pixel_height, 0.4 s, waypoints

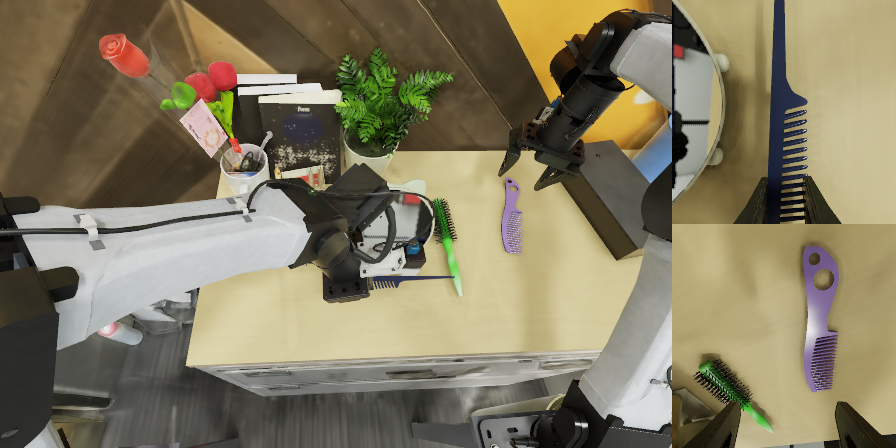R 357 455 385, -11 99 -9, 92 6 -39, 67. L 57 509 196, 37 93 3, 4 1 -100, 25. Camera 556, 3 85 52, 100 -3 0

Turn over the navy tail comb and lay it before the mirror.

R525189078487491498500 L355290022498500505475
